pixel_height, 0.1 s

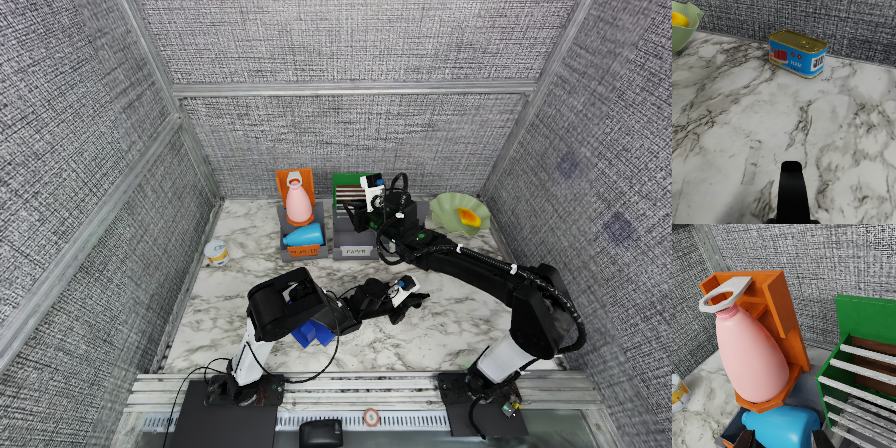R 33 551 556, -63 19 75, 77 25 58, 26. L 218 763 374, 91 27 30, 32 -3 -95, 13. Camera 856, -1 75 66, 100 2 0

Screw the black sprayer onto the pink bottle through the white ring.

R351205296496504499501 L404293127499481491487
